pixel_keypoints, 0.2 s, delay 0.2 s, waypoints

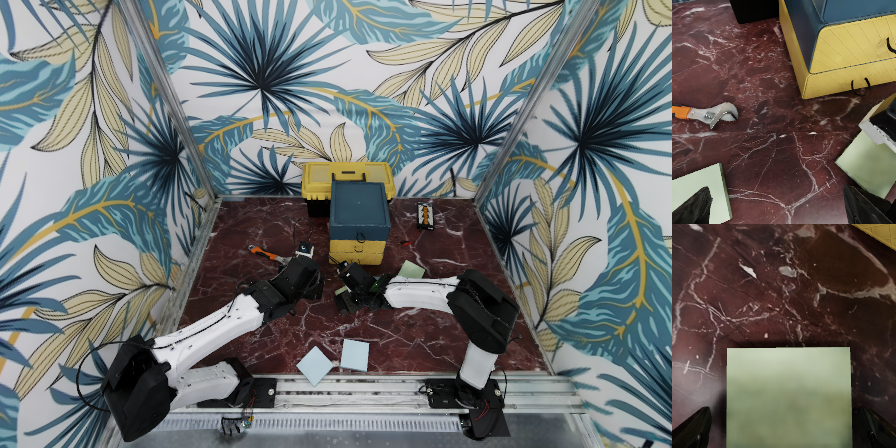R 50 240 919, -26 27 93, 85 -39 35, 93. L -86 150 818, 15 -11 98, 97 20 -13, 82. Camera 877, 2 -64 -77

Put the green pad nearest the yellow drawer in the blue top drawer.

R528607501506617507524600494 L459597501485582501455570500
